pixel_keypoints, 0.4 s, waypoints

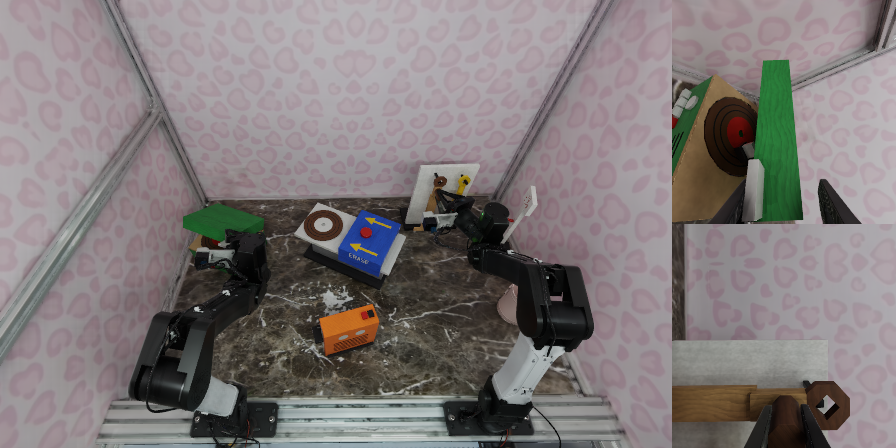R 309 -83 916, -46 -68 58, 1 -65 -76, 20. L -303 45 868, -64 -44 63, 23 -89 -39, 48. Camera 887, 0 -64 -77

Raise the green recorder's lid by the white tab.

R631496508602460502604450512 L420516496404475509394502482
